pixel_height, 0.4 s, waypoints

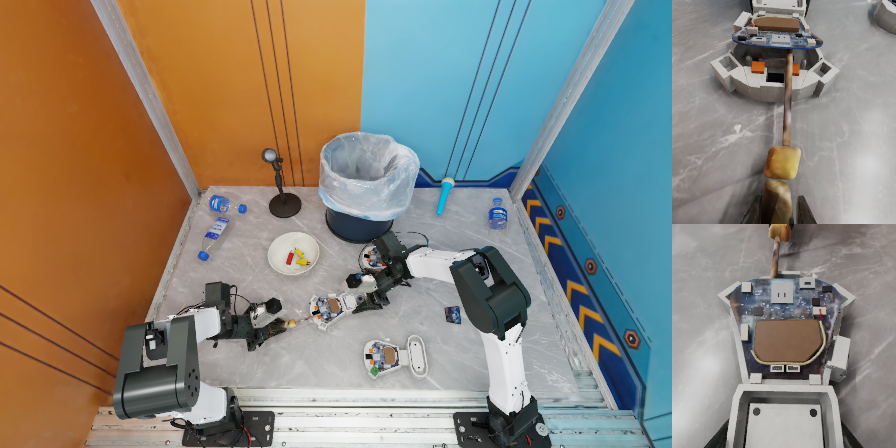R 36 863 426, -76 61 -23, -32 -4 95, 54. L -157 859 355, 76 60 25, 33 -1 -95, 19. Camera 882, -1 77 63, 100 1 0

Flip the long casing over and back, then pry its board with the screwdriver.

R354304015498500498459 L264332049493500498481
